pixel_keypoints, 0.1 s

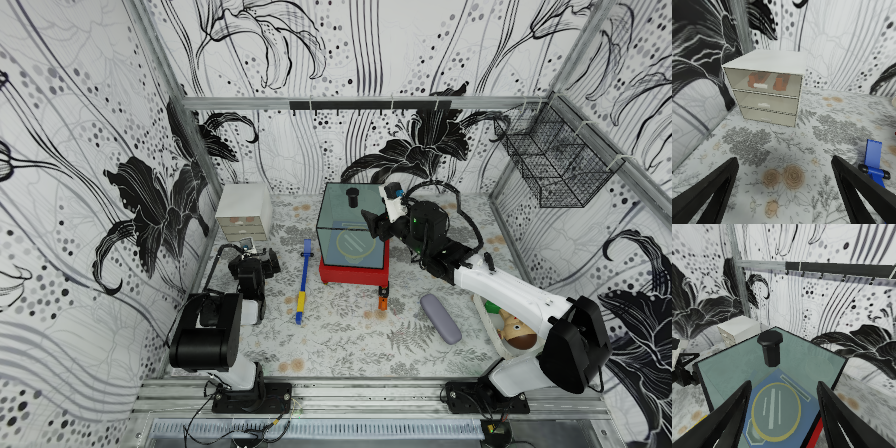R 106 -43 784, -55 -50 67, 82 -46 33, 71. L -261 101 945, -21 -51 83, 97 -20 12, 94. Camera 901, -1 -63 -77

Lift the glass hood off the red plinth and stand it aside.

R568505493523480487547457485
